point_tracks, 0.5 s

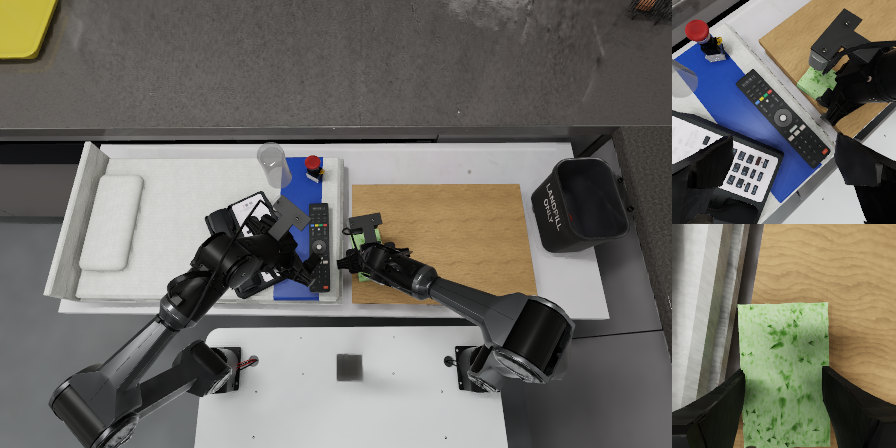R 79 76 880, -1 3 100, 98 -20 1, 61. L -71 39 732, 38 -8 92, 75 62 -25, 85. Camera 933, -4 -33 -94
0: (375.5, 259.6, 0.760)
1: (352.9, 259.9, 0.880)
2: (386.7, 253.1, 0.881)
10: (265.5, 253.7, 0.622)
11: (319.2, 261.3, 0.719)
12: (280.1, 227.2, 0.746)

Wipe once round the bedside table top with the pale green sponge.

0: (371.3, 207.5, 0.825)
1: (363.3, 213.2, 0.946)
2: (379.4, 213.0, 0.942)
10: (265.5, 253.6, 0.622)
11: (319.3, 261.2, 0.719)
12: (280.0, 227.1, 0.745)
